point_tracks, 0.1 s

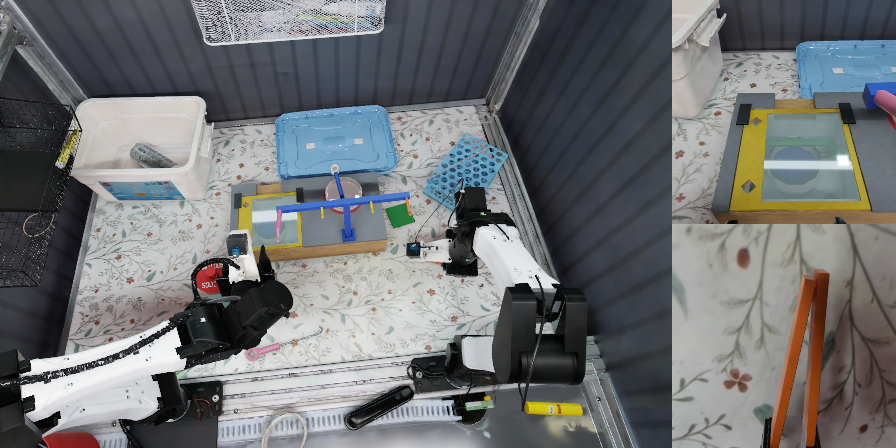R 270 90 935, 2 34 94, 9 -94 34, 26. L -164 56 777, -8 -67 74, 100 -9 3, 40. Camera 923, -2 -46 -89
0: (466.0, 248.1, 0.822)
1: (451.6, 272.3, 0.927)
2: (451.4, 253.2, 0.943)
10: (246.4, 303.2, 0.688)
11: (267.0, 251.5, 0.778)
12: (236.2, 254.3, 0.776)

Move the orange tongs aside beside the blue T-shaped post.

0: (453.9, 259.6, 0.812)
1: (439.5, 274.1, 0.925)
2: (440.0, 258.8, 0.933)
10: (246.2, 303.3, 0.688)
11: (267.0, 251.5, 0.778)
12: (235.9, 254.3, 0.776)
